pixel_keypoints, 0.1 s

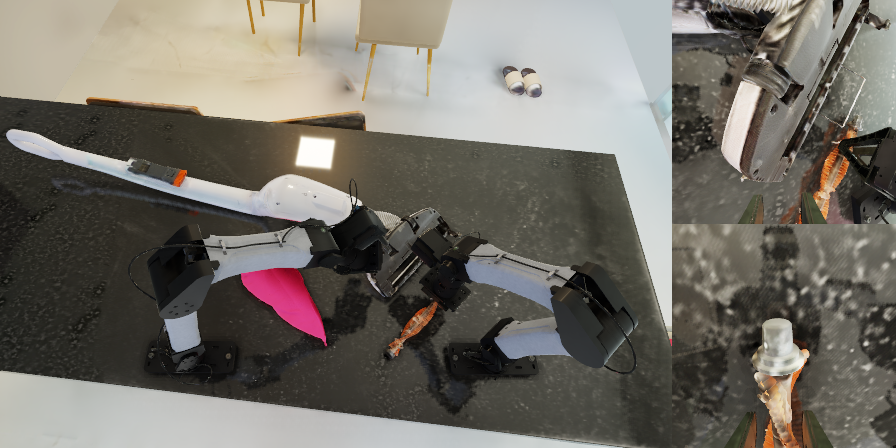R 250 185 1002, 2 49 87, 69 62 -36, 28. L 89 88 946, 50 22 84, 86 -9 -49, 23. Camera 989, 1 -50 -87

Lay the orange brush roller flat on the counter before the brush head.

R612585500591599503610625497 L514547508543559512535559500
